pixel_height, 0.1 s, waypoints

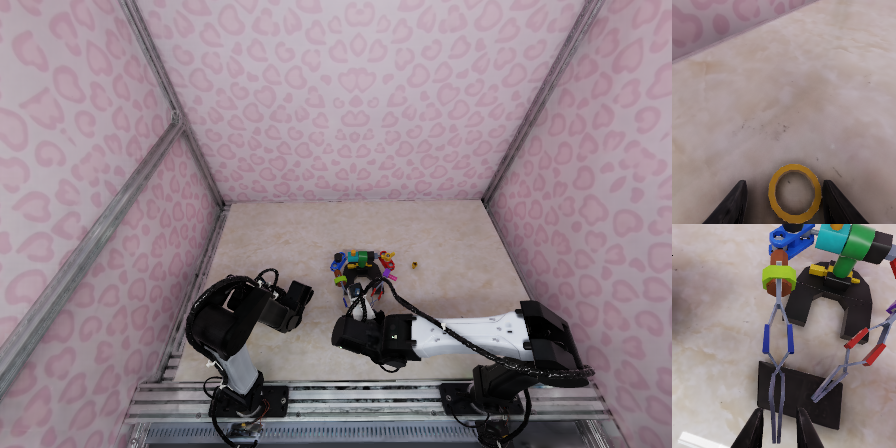R 52 742 309, -19 71 68, 95 -5 31, 22. L -255 859 423, -67 48 57, 66 3 75, 51. Camera 872, -1 75 66, 100 1 0

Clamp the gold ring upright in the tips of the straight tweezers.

R358317131500500499499 L263297013501502497501
